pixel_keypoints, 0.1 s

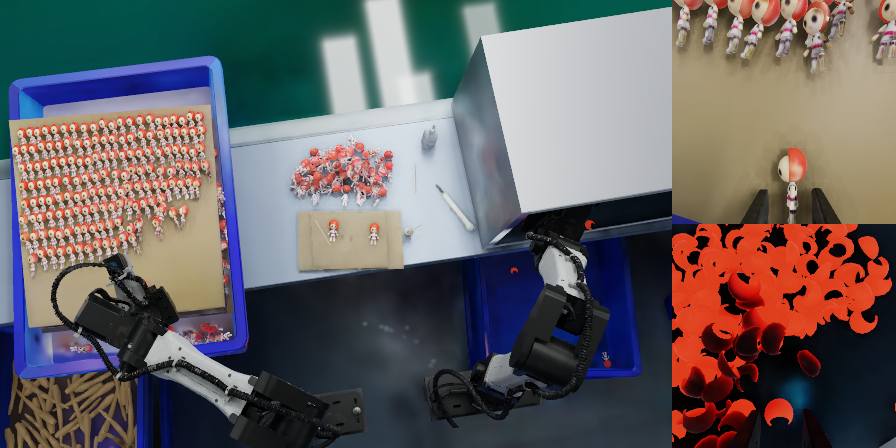R 419 -26 1431, 19 -32 93, 94 34 -8, 26. L -335 130 1289, -18 -28 94, 90 -42 5, 26. Camera 1413, 0 -23 -97

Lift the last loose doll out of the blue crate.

R717510500702475500722485500 L307651501324603501303618501
